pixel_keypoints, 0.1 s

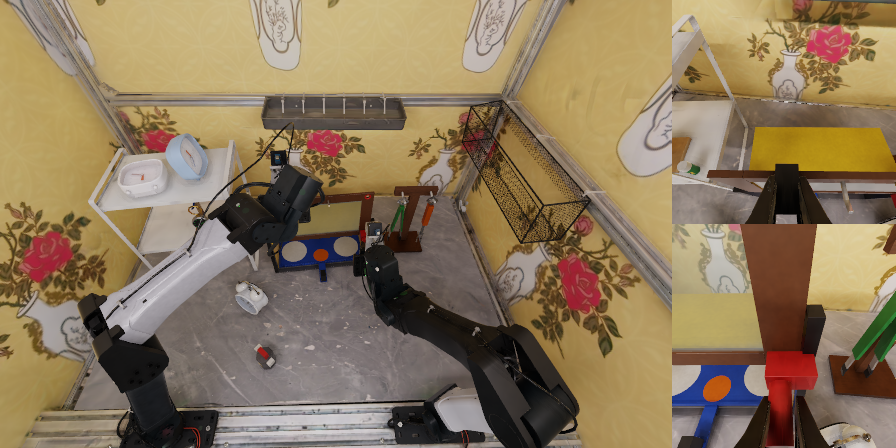R 84 60 783, -12 -49 87, 99 -8 10, 16. L -115 -59 655, -12 -34 93, 99 -8 9, 16. Camera 801, 1 -65 -76

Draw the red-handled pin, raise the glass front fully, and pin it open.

R541574500520534499541531501 L449491513458469513446470514
